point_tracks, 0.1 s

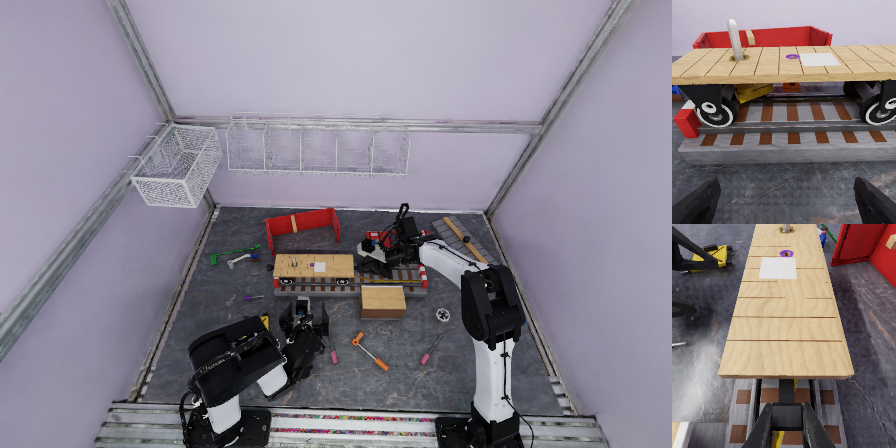R 79 139 886, -85 34 41, 0 -77 64, 20. L -86 247 829, 2 -59 81, 100 3 -1, 89. Camera 859, 1 -64 -77
0: (396.4, 257.0, 0.837)
1: (361.4, 273.4, 0.873)
2: (360.7, 262.5, 0.899)
10: (302.1, 345.0, 0.732)
11: (325.4, 307.6, 0.828)
12: (288.8, 306.5, 0.830)

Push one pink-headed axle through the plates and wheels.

0: (395.9, 257.7, 0.843)
1: (360.8, 271.1, 0.885)
2: (360.5, 265.6, 0.898)
10: (302.1, 345.0, 0.732)
11: (325.6, 307.6, 0.828)
12: (288.6, 306.5, 0.830)
